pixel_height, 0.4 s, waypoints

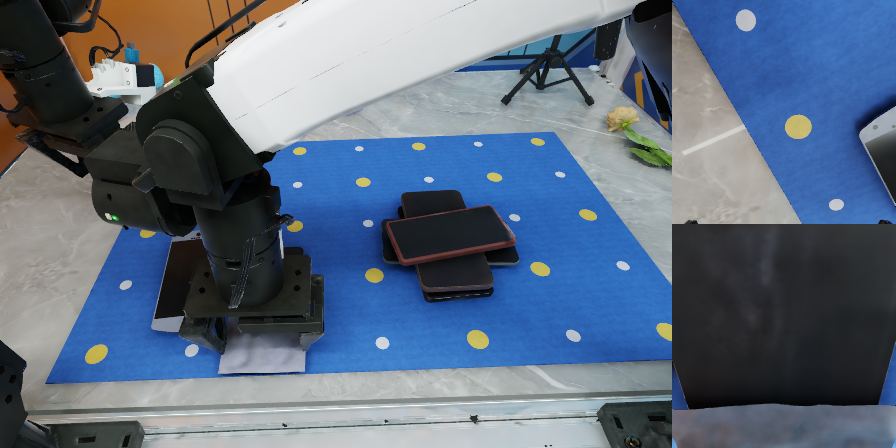R -83 367 210, -2 100 -8, 100 2 3, 78. L -279 285 385, 3 100 7, 92 0 -40, 80. Camera 392, -2 70 72, 100 3 0

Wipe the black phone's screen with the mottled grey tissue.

R270301026502497501489 L106174107499499500499
